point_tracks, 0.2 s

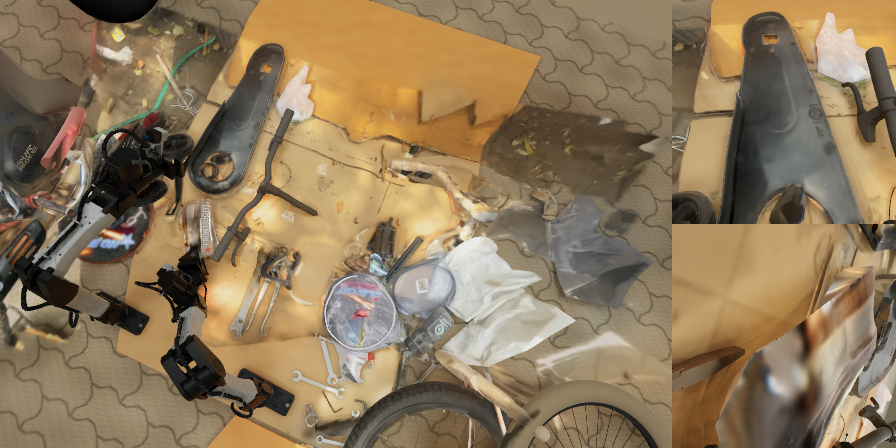R -479 103 1211, -10 -70 70, -7 -70 -71, 50. L -470 -227 1045, 43 -68 60, 88 47 -10, 81. Camera 1244, 0 -21 -98
0: (190.7, 282.3, 1.127)
1: (200.7, 260.1, 1.236)
2: (193.6, 247.2, 1.186)
10: (147.9, 171.5, 0.973)
11: (192.3, 155.5, 1.040)
12: (164.0, 140.4, 1.050)

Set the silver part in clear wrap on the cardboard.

0: (191.3, 289.7, 1.117)
1: (201.6, 267.1, 1.227)
2: (194.4, 254.0, 1.177)
10: (147.9, 171.5, 0.973)
11: (192.3, 155.5, 1.040)
12: (163.9, 140.4, 1.050)
